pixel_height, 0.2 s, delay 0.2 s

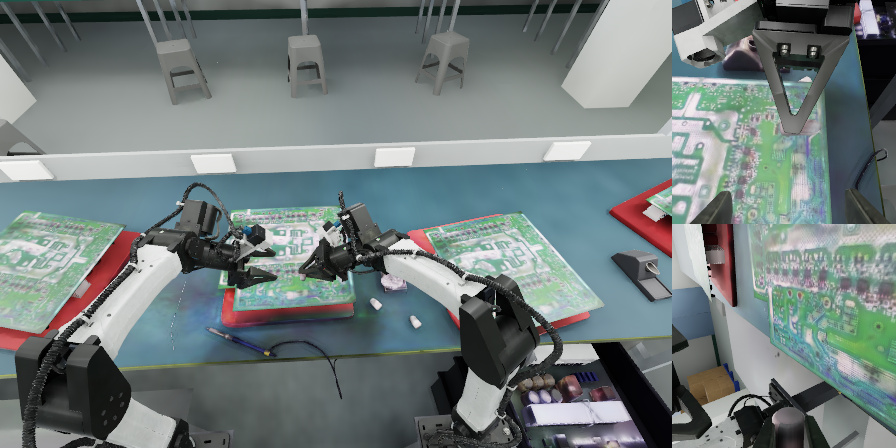R -73 649 391, -85 53 -2, 53 85 2, 15. L -149 610 383, 83 54 15, 16 2 -99, 61. Camera 830, 0 77 64, 100 0 0

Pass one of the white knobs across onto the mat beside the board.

R296266204504496509485 L273265223498502495499
